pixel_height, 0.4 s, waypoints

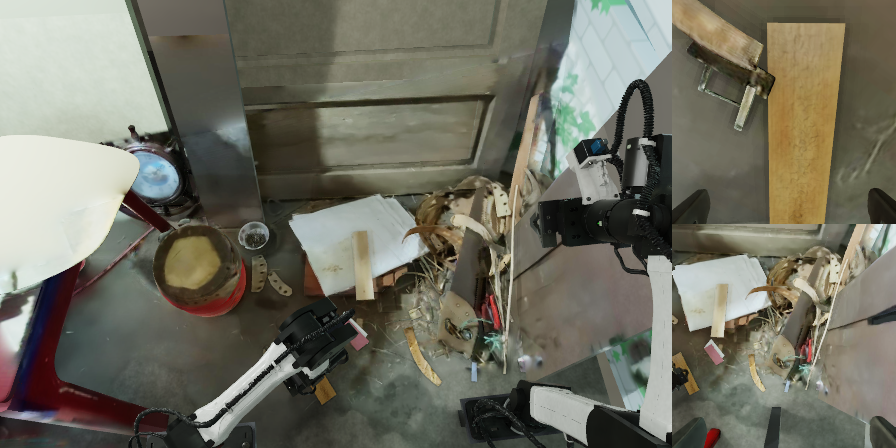R 355 614 299, -5 88 46, 99 0 11, 94. L -103 1249 143, -12 98 13, 82 2 57, 92. Camera 1307, -2 90 43, 100 2 0

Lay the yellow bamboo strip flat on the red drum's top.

R565219693 L311368056501500497502
